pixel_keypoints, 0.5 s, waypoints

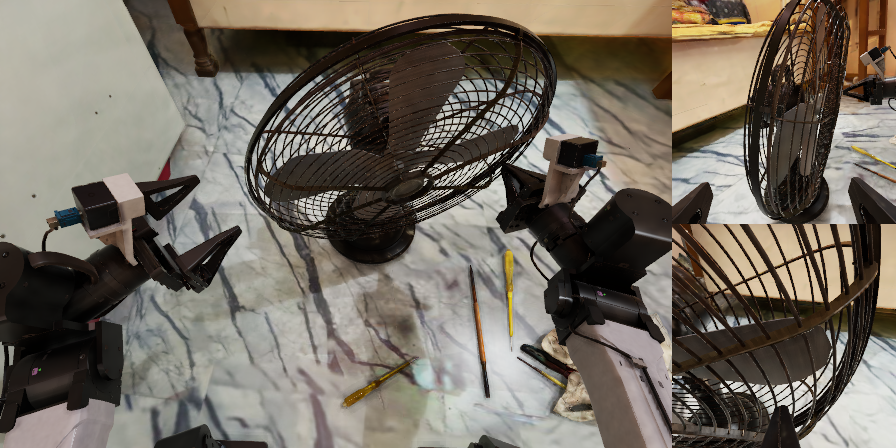R 270 -83 509, -26 -75 60, 96 -22 15, 0. L -154 -19 396, 74 -60 30, 67 68 -30, 91. Camera 715, -2 -53 -85

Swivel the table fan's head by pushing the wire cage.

R725502484667413477678410477 L283571504402526502350432506
